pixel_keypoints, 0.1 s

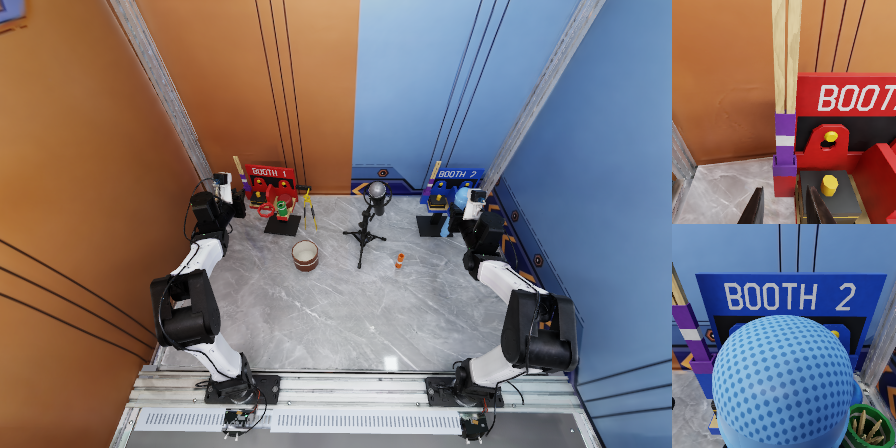R 394 -56 887, 1 -68 73, 100 1 0, 37. L -318 -103 904, 15 -65 75, 99 11 -10, 27. Camera 892, -1 -63 -78

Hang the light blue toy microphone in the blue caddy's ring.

R634515513609478514633478514 L387487500409454501398452500
